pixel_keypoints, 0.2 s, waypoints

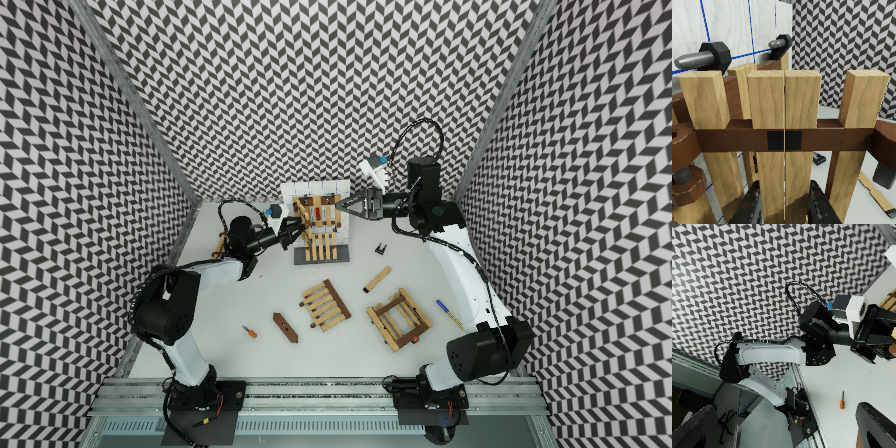R 18 -39 630, -99 3 17, 17 1 99, 83. L -103 -3 852, 88 -38 30, 48 68 -55, 25. Camera 887, -1 -63 -77

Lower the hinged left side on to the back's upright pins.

R560472500504472494510477505 L431524510468506520466499504
